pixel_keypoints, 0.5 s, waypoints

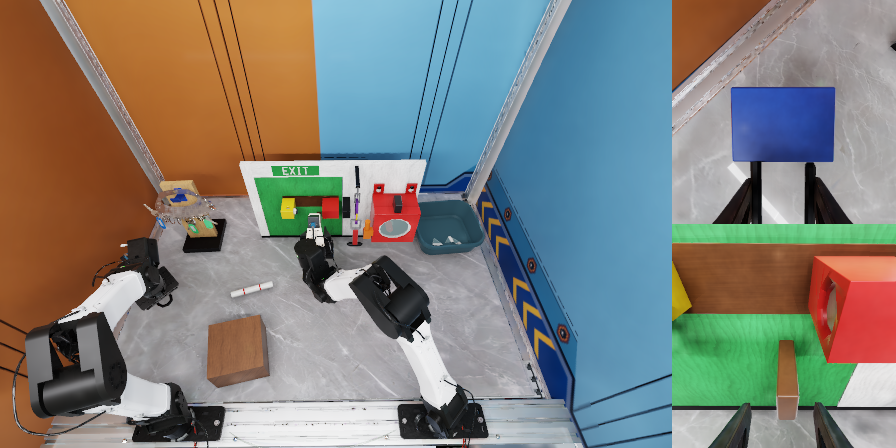R -57 20 986, 1 -64 77, 100 0 -2, 45. L -496 192 896, -34 34 88, 68 -56 47, 43. Camera 888, -1 -64 -77

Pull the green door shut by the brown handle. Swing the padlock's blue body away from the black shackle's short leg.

R478572437467529445486529454 L320594485345593487325604505
